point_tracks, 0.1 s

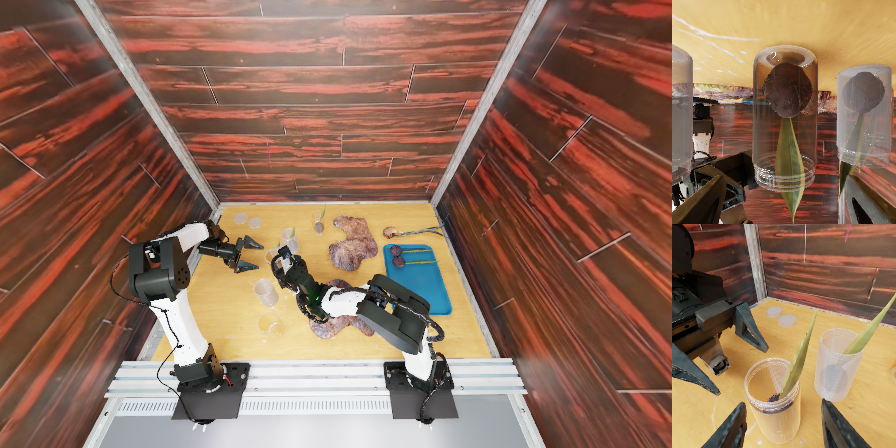R -191 126 732, -60 -46 65, 80 -43 42, 53. L -297 127 791, 91 26 33, -1 -77 64, 83. Camera 797, -1 -64 -77
0: (298.4, 281.6, 0.654)
1: (272.6, 265.1, 0.717)
2: (291.3, 254.6, 0.748)
10: (224.3, 250.4, 0.752)
11: (261.3, 246.0, 0.824)
12: (255.2, 269.4, 0.758)

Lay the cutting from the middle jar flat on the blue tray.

0: (297.8, 280.2, 0.651)
1: (271.9, 262.5, 0.712)
2: (291.1, 252.2, 0.743)
10: (224.3, 250.4, 0.752)
11: (261.3, 245.9, 0.824)
12: (255.1, 269.5, 0.758)
